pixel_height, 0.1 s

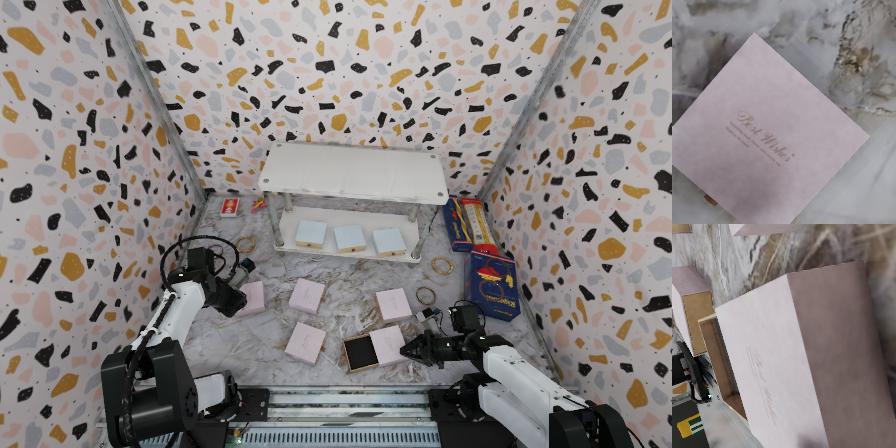R 201 823 240, -82 56 10, 55 82 -12, 2. L -263 786 368, 22 92 32, 82 0 -57, 34. Camera 870, 1 77 64, 100 -2 0

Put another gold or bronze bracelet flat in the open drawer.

R408358022492505486501 L231294087499494499501
